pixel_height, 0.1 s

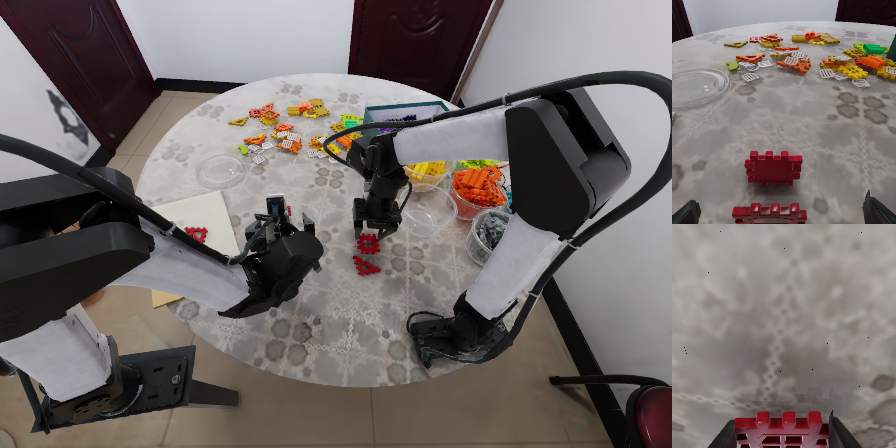R 119 528 347, -4 99 -13, 100 5 2, 50. L -85 481 348, -13 25 96, 99 -3 14, 91. Camera 563, 6 81 58, 100 -8 0

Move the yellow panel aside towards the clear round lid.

R362220070509494514497 L284223101495503500495
